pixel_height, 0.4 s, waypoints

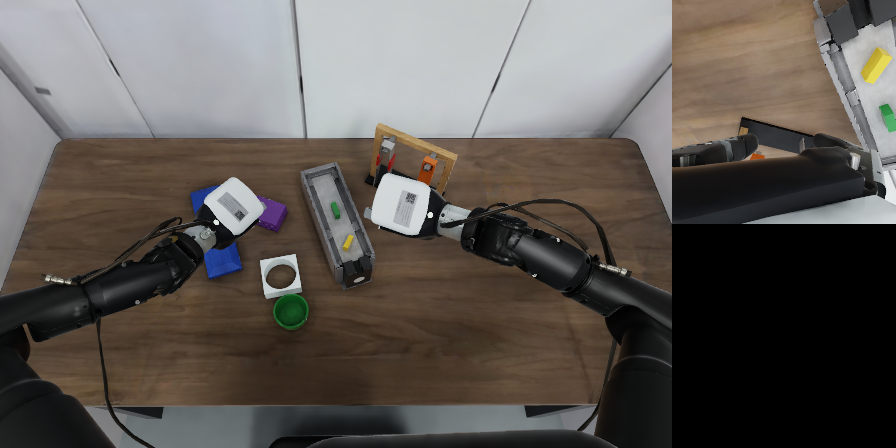R 114 695 391, 12 94 32, -98 6 19, 49, tips -49 124 171, -45 189 168, -39 123 101, -55 122 97, -76 121 92. L -193 751 400, -27 93 23, 76 6 64, 82, tips 33 105 180, 31 206 175, 27 120 107, 46 120 106, 66 124 106. Camera 828, 0 88 47, 100 0 0

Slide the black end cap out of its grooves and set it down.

R380240124475472502516t499497501i500503500 L264212077512467511491t500502500i500497500m500500500
